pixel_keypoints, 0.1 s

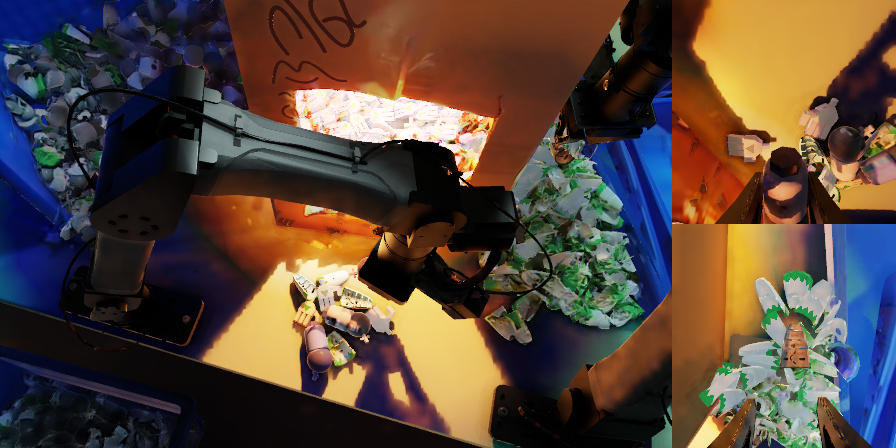R 337 -122 692, -3 31 95, 100 -3 4, 45. L 74 76 675, -5 43 90, -53 75 -39, 31. Camera 717, 0 -43 -90

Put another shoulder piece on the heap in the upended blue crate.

R790294500715369500763368500 L570525480548598486565558482
